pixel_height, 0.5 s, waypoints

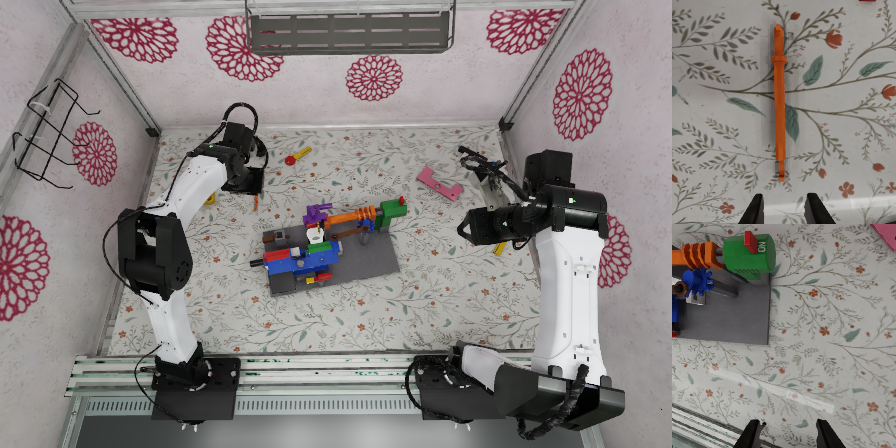R 259 637 300, -30 89 34, 94 22 24, 28. L -246 812 509, 0 95 32, 100 2 -7, 24. Camera 905, -1 90 44, 100 2 0

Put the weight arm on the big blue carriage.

R470228269500500500501 L252192067499498498501
